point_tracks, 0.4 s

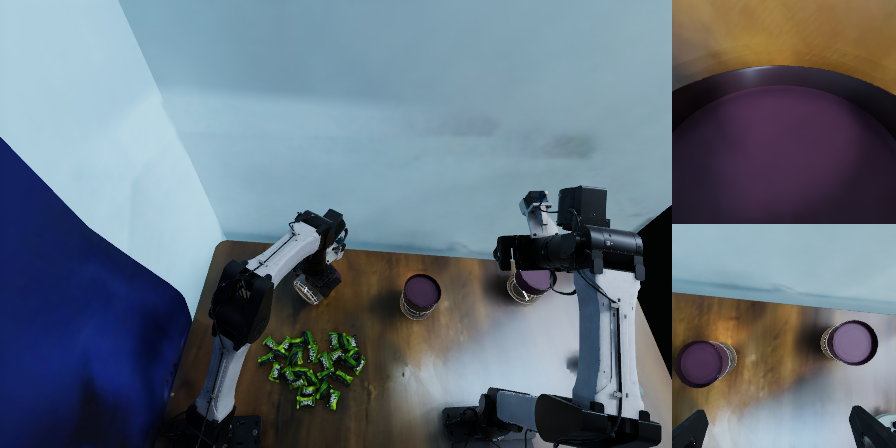R 383 61 759, -2 11 99, 100 -3 2, 95. L -63 165 996, -8 64 76, 75 54 -37, 93. Camera 959, 0 -57 -82
0: (555.8, 251.5, 0.639)
1: (493.0, 254.2, 0.757)
2: (547.6, 252.7, 0.760)
10: (314.4, 259.6, 0.904)
11: (328.5, 297.3, 0.974)
12: (298.0, 272.2, 1.017)

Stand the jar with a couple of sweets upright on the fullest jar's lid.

0: (555.8, 251.5, 0.639)
1: (492.9, 254.2, 0.757)
2: (547.6, 252.7, 0.760)
10: (314.4, 259.5, 0.903)
11: (323.0, 292.6, 0.981)
12: (303.1, 276.3, 1.009)
